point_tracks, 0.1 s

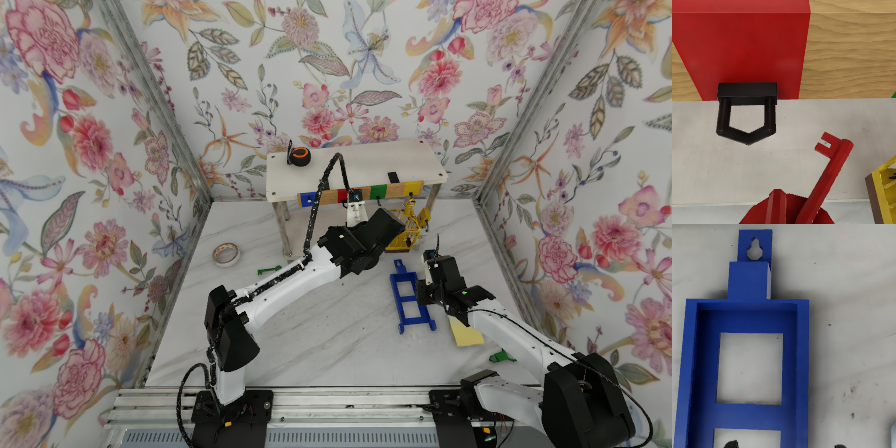R 266 190 865, -6 8 100, 100 -6 7, 39. L 49 1 758, -5 -35 93, 99 -11 1, 13. Camera 878, -1 -64 -77
0: (441.2, 293.6, 0.746)
1: (414.7, 287.8, 0.863)
2: (433.8, 286.2, 0.867)
10: (360.2, 243.3, 0.646)
11: (360.5, 223.7, 0.758)
12: (348.2, 225.0, 0.758)

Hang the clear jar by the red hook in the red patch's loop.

0: (442.7, 290.9, 0.755)
1: (417.4, 289.5, 0.872)
2: (436.1, 287.7, 0.875)
10: (358.3, 245.2, 0.645)
11: (353.6, 225.4, 0.757)
12: (346.1, 226.2, 0.756)
